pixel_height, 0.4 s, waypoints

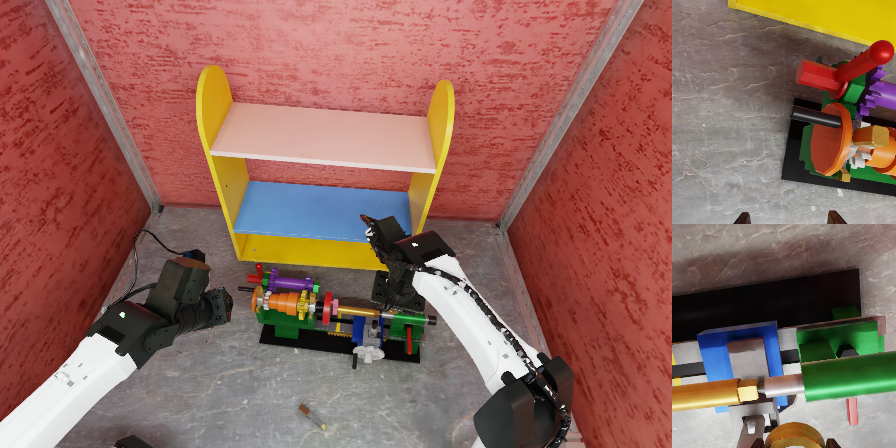R 146 680 370, 5 98 18, 97 0 -24, 30. L -219 669 360, 18 78 60, 96 -27 7, 36. Camera 882, 2 75 66, 100 -3 0

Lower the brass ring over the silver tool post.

R378310216507487502470 L201290228502496509500
